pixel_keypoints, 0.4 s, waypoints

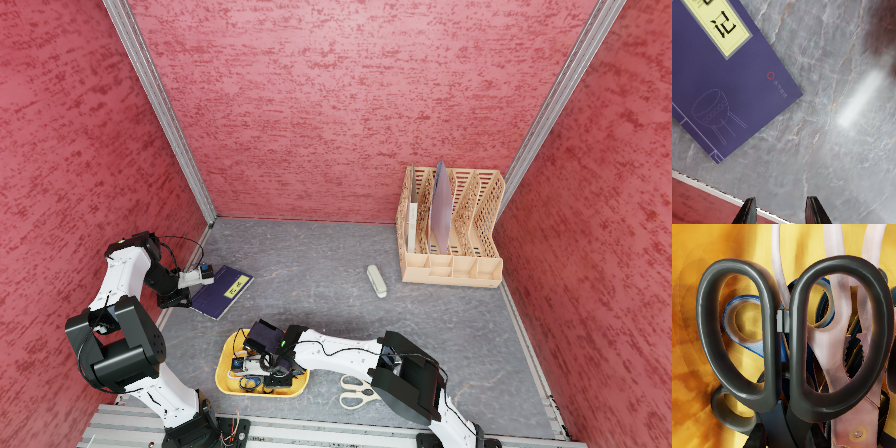R -169 405 760, -34 64 69, -9 -75 65, 22. L -427 219 806, 16 64 75, 45 63 -63, 29. Camera 862, 0 -69 -72

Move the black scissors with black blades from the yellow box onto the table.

R447704498438731507439718489 L326583499353626496351602503
